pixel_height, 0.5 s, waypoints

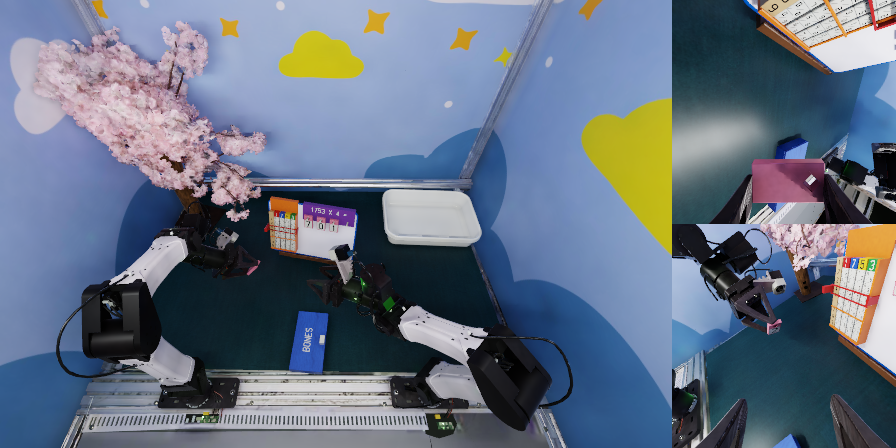R -43 699 383, -87 21 45, 50 38 78, 59. L -253 751 443, 73 67 15, 66 -74 10, 49. Camera 894, 1 78 63, 100 -1 0

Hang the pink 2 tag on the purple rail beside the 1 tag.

R309274224515494515499 L281263224481519464459
